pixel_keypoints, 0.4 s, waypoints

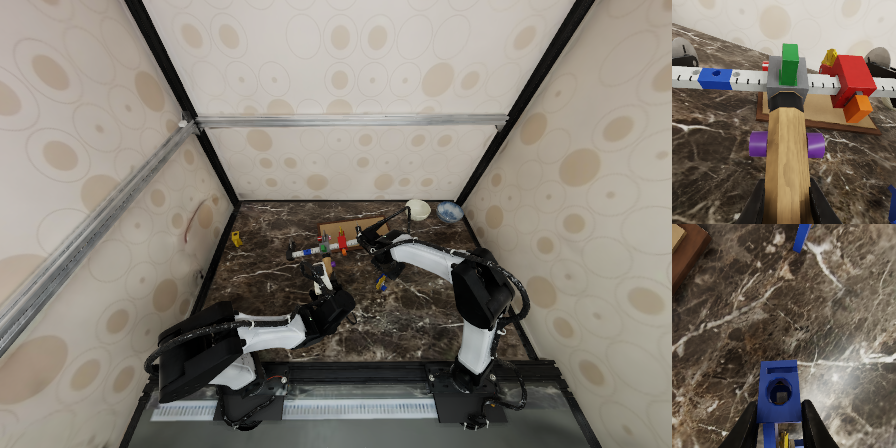R 202 169 815, 31 40 86, 70 52 -49, 28. L -22 175 731, 2 -51 86, 95 -25 -17, 28. Camera 799, 0 -63 -77

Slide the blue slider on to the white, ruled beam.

R551548475551556473556561491 L492620496496575498491577492
